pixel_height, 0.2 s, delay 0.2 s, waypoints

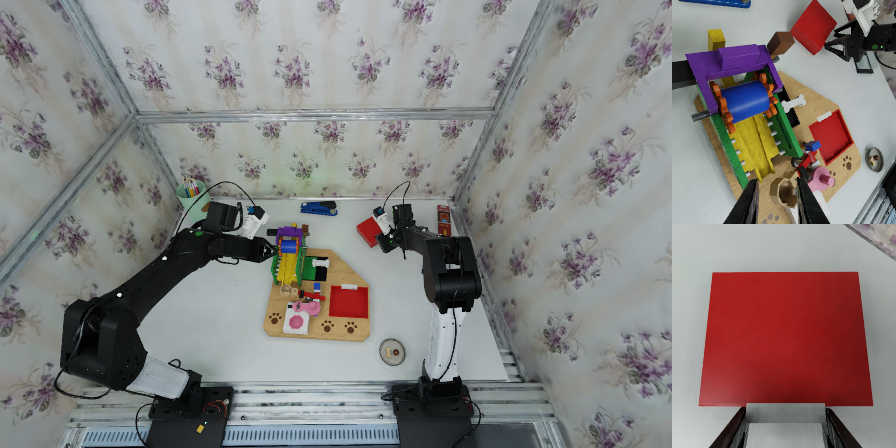R 180 841 636, -17 79 58, 85 -18 49, 49. L -187 690 475, 60 71 37, 79 -44 -43, 26. Camera 887, 0 77 64, 100 0 0

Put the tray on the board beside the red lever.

R387234073500500500457 L286264257461531466496
